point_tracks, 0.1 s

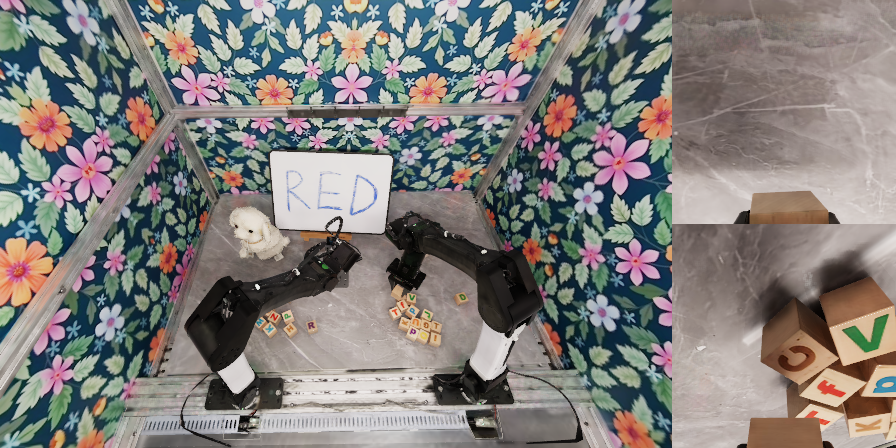R 195 207 849, -12 77 62, 79 45 -41, 29. L -11 162 875, 4 13 99, 100 1 -4, 30. Camera 875, 0 -62 -79
0: (409.8, 264.3, 0.774)
1: (391.9, 286.3, 0.859)
2: (405.8, 295.0, 0.839)
10: (330.4, 276.8, 0.756)
11: (340.5, 274.7, 0.874)
12: (324.8, 274.4, 0.876)

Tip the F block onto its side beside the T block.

0: (415.0, 262.7, 0.763)
1: (399.8, 286.8, 0.844)
2: (405.6, 290.4, 0.836)
10: (340.3, 272.6, 0.772)
11: (342.6, 270.3, 0.891)
12: (336.5, 270.2, 0.891)
